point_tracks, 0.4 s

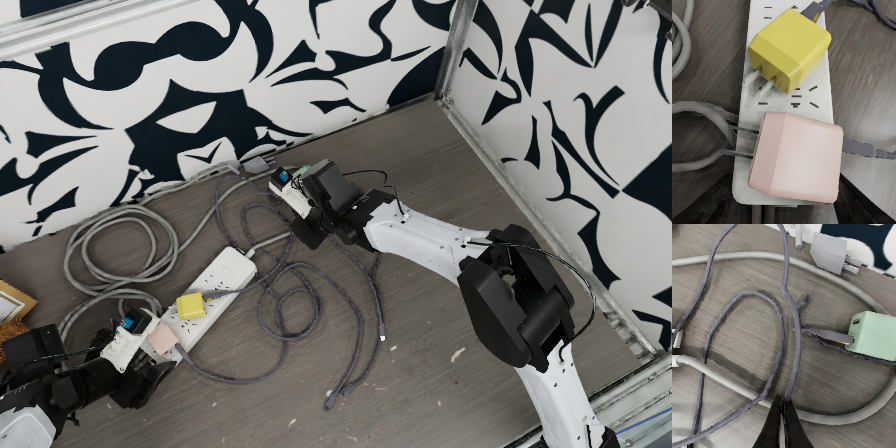R -71 -9 846, -50 3 86, 60 -71 37, 4. L -314 221 738, 38 -8 92, 81 50 -29, 79. Camera 776, -1 -47 -88
0: (329.6, 217.2, 0.743)
1: (295.9, 223.9, 0.842)
2: (303.5, 215.3, 0.851)
10: (89.3, 382.6, 0.627)
11: (173.2, 370.2, 0.723)
12: (133.4, 336.3, 0.752)

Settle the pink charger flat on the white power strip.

0: (329.6, 217.2, 0.743)
1: (296.5, 223.2, 0.843)
2: (302.9, 216.0, 0.850)
10: (88.6, 386.9, 0.622)
11: (169.5, 372.7, 0.721)
12: (135.4, 344.0, 0.746)
